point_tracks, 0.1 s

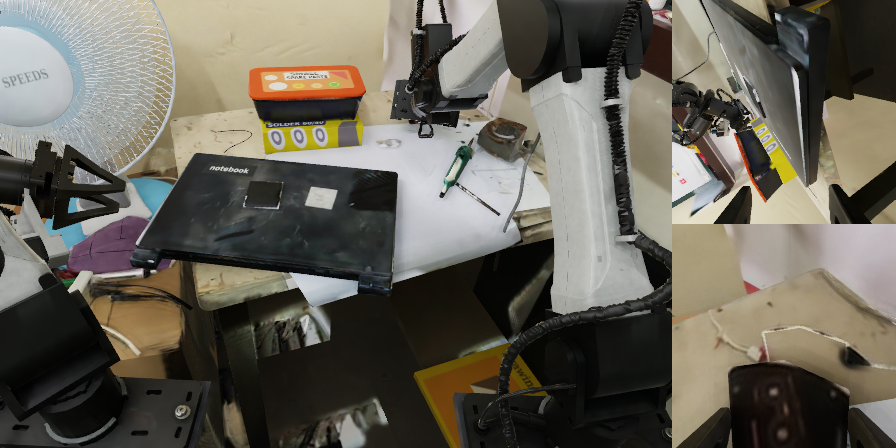R 167 -223 864, 12 -16 98, 98 16 -9, 72. L -296 -37 600, 85 14 51, -50 51 70, 47. Camera 439, 3 -74 -67
0: (429.1, 100.4, 0.746)
1: (400.0, 103.8, 0.868)
2: (448.1, 110.5, 0.860)
10: (0.9, 179.2, 0.539)
11: (108.4, 209.8, 0.623)
12: (116.2, 181.8, 0.576)

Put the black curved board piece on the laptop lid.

0: (426.2, 105.3, 0.711)
1: (395.7, 110.4, 0.833)
2: (444.6, 116.2, 0.826)
10: (1.0, 179.1, 0.539)
11: (108.3, 209.9, 0.623)
12: (116.3, 181.9, 0.576)
